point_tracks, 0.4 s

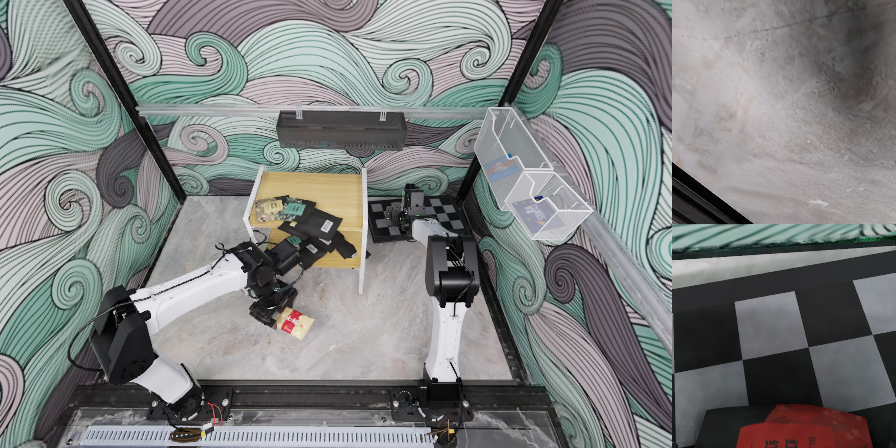R 243 -32 1071, 4 -14 99, 100 8 -3, 83. L -146 243 780, 14 70 70, 54 -64 54, 59. Camera 873, 0 -65 -76
0: (409.3, 219.3, 0.953)
1: (388.4, 214.0, 1.073)
2: (416.7, 216.2, 1.070)
10: (267.3, 290.7, 0.696)
11: (290.3, 303.6, 0.801)
12: (271.1, 327.8, 0.758)

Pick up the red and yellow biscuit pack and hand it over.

0: (408.5, 222.9, 0.980)
1: (387.1, 214.8, 1.098)
2: (416.4, 217.6, 1.097)
10: (267.4, 290.8, 0.699)
11: (289.6, 304.6, 0.802)
12: (271.4, 327.6, 0.761)
